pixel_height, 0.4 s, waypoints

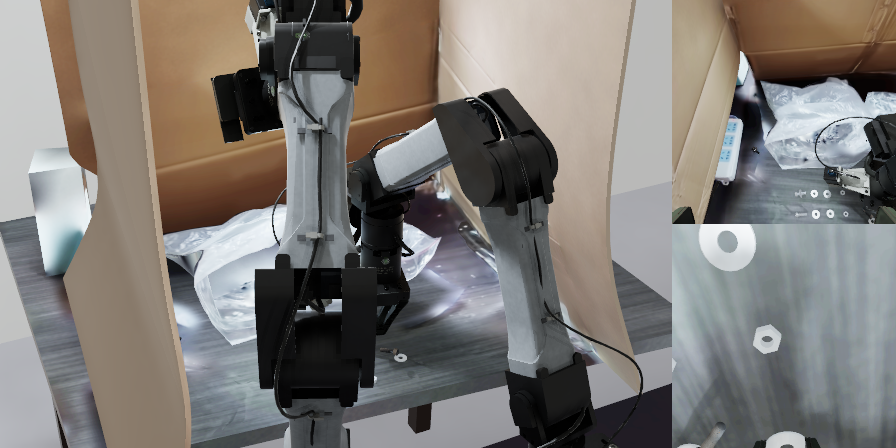R 61 818 1159, -1 100 3, -16 -3 99, 19. L -77 421 998, -33 54 78, 92 0 39, 92. Camera 844, 0 49 87, 100 0 0

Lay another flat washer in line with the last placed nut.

R337357044498515499494 L266112424500500500501
